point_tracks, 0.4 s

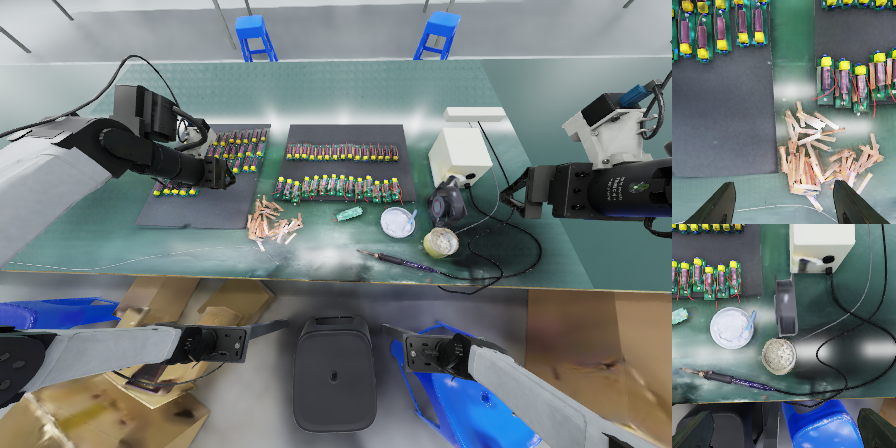R 326 -44 305, 6 -7 100, 100 3 -6, 92. L -301 -116 488, 6 -4 100, 100 5 -6, 64. Camera 591, -3 -41 -91
0: (659.6, 188.4, 0.185)
1: (500.8, 196.3, 0.308)
2: (574.1, 197.6, 0.301)
10: (178.6, 166.8, 0.368)
11: (235.7, 179.8, 0.485)
12: (204.4, 178.5, 0.490)

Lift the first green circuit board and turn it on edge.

10: (214.2, 165.6, 0.428)
11: (254.9, 178.2, 0.546)
12: (231.5, 177.3, 0.550)
